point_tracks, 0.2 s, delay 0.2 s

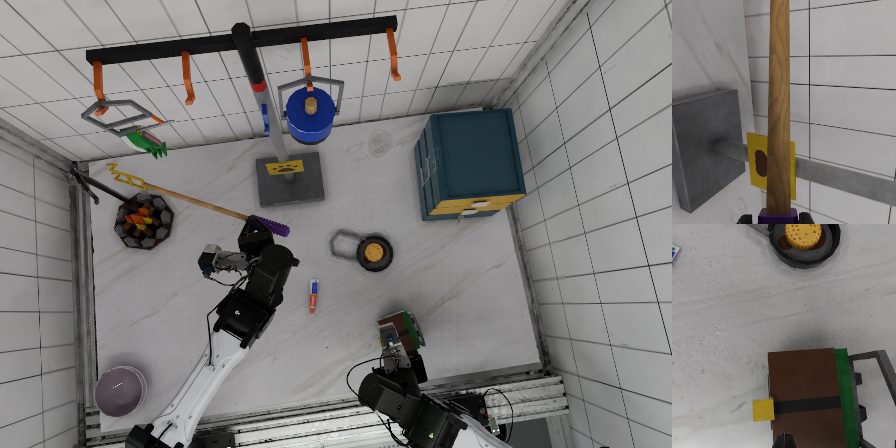R 121 267 972, -8 -42 90, 96 -28 -4, 0. L -172 0 933, -25 -73 64, -3 -65 -76, 20. Camera 1164, 0 -19 -98
0: (404.1, 388.6, 0.863)
1: (387.5, 348.1, 0.972)
2: (396.4, 345.7, 0.971)
10: (262.0, 269.6, 0.857)
11: (251.8, 217.6, 0.918)
12: (255.1, 230.1, 0.948)

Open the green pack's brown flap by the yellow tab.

0: (392.8, 420.4, 0.931)
1: (380.4, 365.5, 1.010)
2: (389.2, 364.8, 1.010)
10: (285.7, 284.8, 0.861)
11: (279.4, 237.4, 0.940)
12: (275.7, 247.5, 0.956)
